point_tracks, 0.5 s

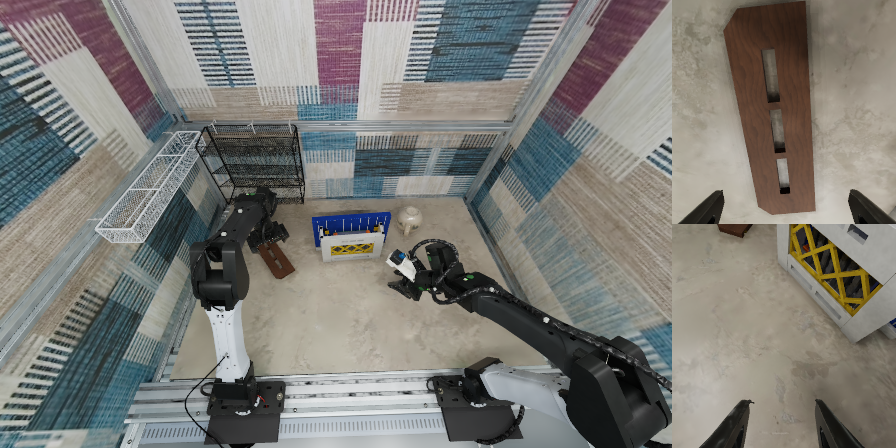R 183 172 735, -60 15 79, 53 -67 53, 46. L -238 81 865, -3 58 82, 85 -41 32, 91. Camera 799, -1 -63 -77
0: (429.5, 280.8, 0.641)
1: (390.2, 287.5, 0.718)
2: (398.5, 271.0, 0.753)
10: (264.2, 227.7, 0.767)
11: (285.3, 239.5, 0.883)
12: (256.9, 252.8, 0.848)

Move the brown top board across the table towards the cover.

0: (429.5, 281.5, 0.642)
1: (390.2, 288.5, 0.718)
2: (398.4, 271.7, 0.753)
10: (261.3, 226.8, 0.790)
11: (282.8, 239.2, 0.904)
12: (255.4, 253.7, 0.864)
